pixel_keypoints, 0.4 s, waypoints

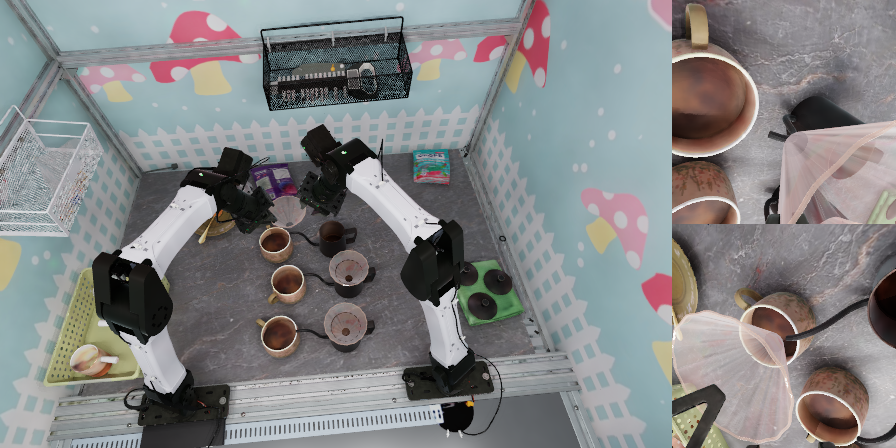R -64 -38 880, -41 37 83, 85 49 20, 28. L -163 -12 918, 43 27 86, 74 -66 -17, 6. Camera 933, -2 -55 -84

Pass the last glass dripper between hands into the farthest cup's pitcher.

R484458551457480545476497546 L406471500439489501434497499
